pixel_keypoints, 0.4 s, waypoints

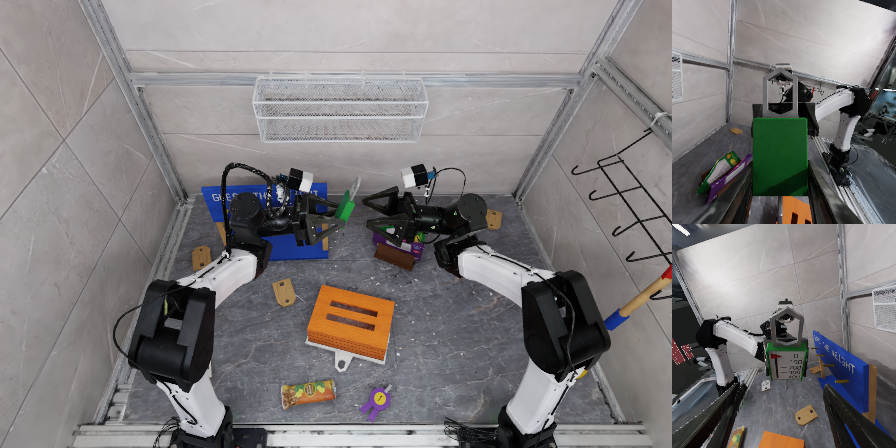R 71 -24 732, -98 -11 -14, -4 -59 80, 80. L 4 -17 741, 99 -10 -5, 2 60 -80, 48. Camera 891, 1 -64 -77

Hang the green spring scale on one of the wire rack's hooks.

R578486495525497491521453498 L445497500503493525502483477
